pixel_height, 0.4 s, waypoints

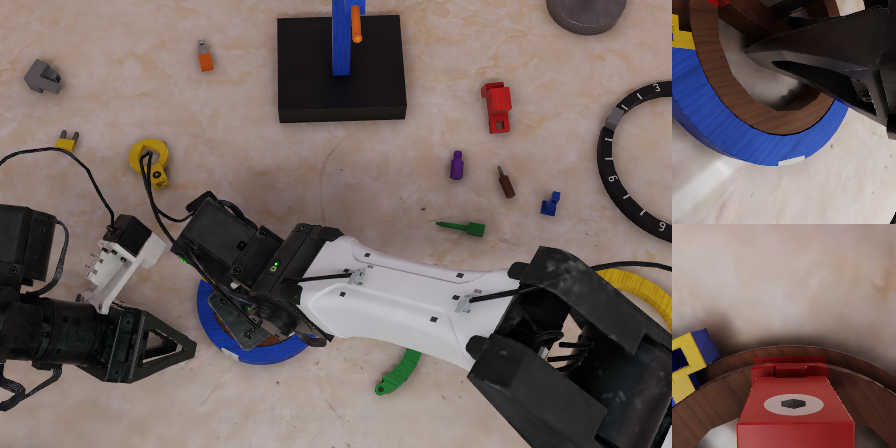R -82 830 262, -22 94 26, 78 1 63, 19. L -161 786 197, 75 66 6, 63 -68 -38, 30. Camera 845, 0 92 39, 100 0 0

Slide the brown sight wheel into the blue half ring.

R259301015500502499499 L172345058500500501499
